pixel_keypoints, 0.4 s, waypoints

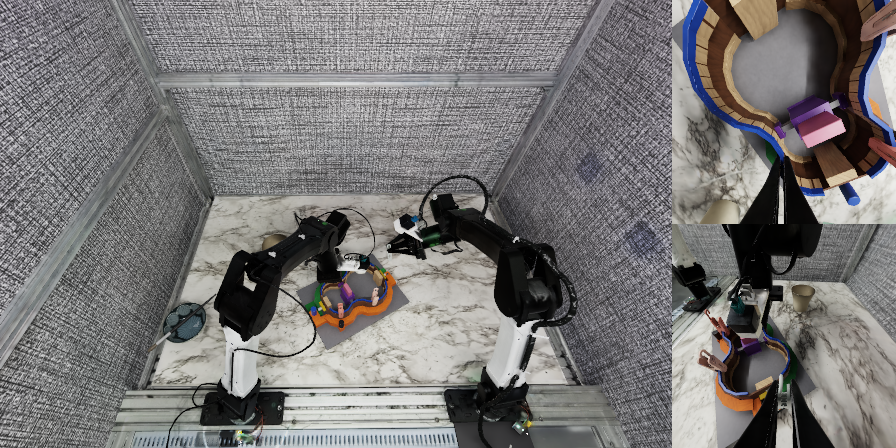R 163 70 884, -90 30 32, -4 -78 62, 11. L -7 166 908, 17 63 76, 3 77 -64, 3. Camera 880, 0 -64 -77

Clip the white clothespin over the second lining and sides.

R578513524538533502537525495 L490550499498585503498579496
